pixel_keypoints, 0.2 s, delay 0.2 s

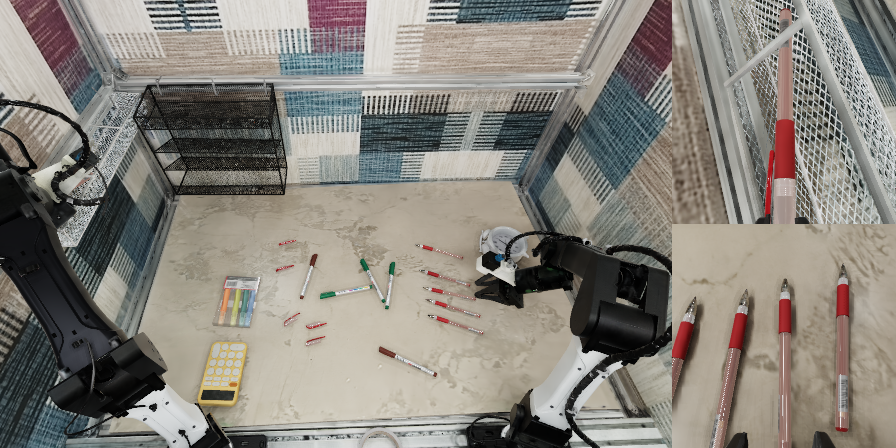R 359 160 915, -71 28 65, 26 -75 60, 31. L -504 -36 639, -46 -5 89, 63 68 36, 12. Camera 880, -1 -63 -78

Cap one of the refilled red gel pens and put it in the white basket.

R695583500644612497644581502 L198465525221473517211461524
